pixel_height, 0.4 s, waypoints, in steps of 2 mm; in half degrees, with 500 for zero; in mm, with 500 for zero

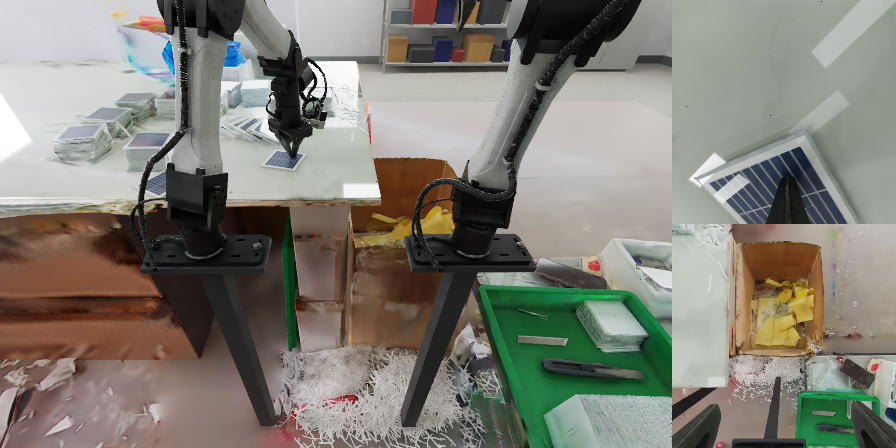R 273 101 686, 0 88 47, 100 -1 2, 92. L -115 408 780, -1 99 12, 70 10 -71, 0. Camera 1205, 0 64 77, 100 0 0

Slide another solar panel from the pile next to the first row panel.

R487024552500500500501 L270162398494501503500
